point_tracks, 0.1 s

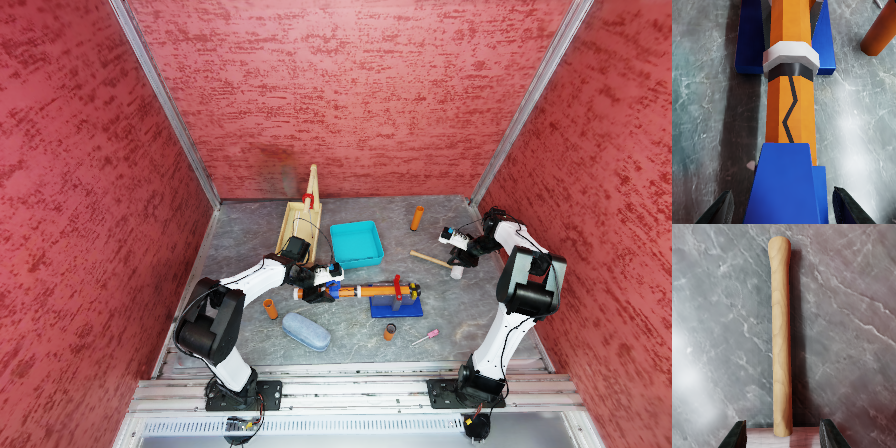R 416 120 966, -40 41 82, 45 -69 56, 43. L -18 216 871, 70 47 54, 3 74 -67, 58. Camera 888, 0 -64 -77
0: (480.5, 246.1, 0.868)
1: (450.5, 264.4, 0.949)
2: (454.2, 251.0, 0.984)
10: (301.6, 277.7, 0.807)
11: (330.5, 302.3, 0.845)
12: (330.2, 280.5, 0.897)

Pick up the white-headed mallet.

0: (480.5, 246.1, 0.868)
1: (450.5, 264.5, 0.949)
2: (454.2, 251.0, 0.984)
10: (296.4, 274.9, 0.794)
11: (326.5, 300.1, 0.830)
12: (326.8, 277.9, 0.882)
